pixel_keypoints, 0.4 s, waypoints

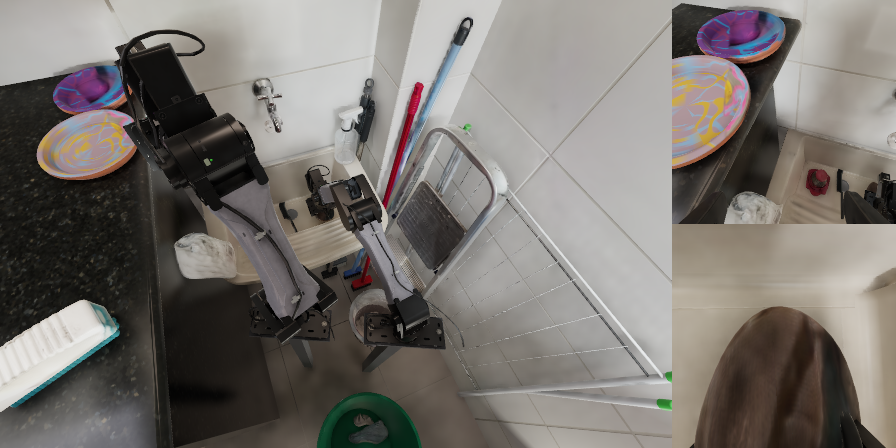R -58 -72 1233, -7 9 99, 94 -34 10, 63. L -260 -153 489, -56 -34 76, 78 -53 33, 69. Camera 1055, 2 -51 -86

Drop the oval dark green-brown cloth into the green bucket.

R486467500477479501494470500 L352372500365339501309376498
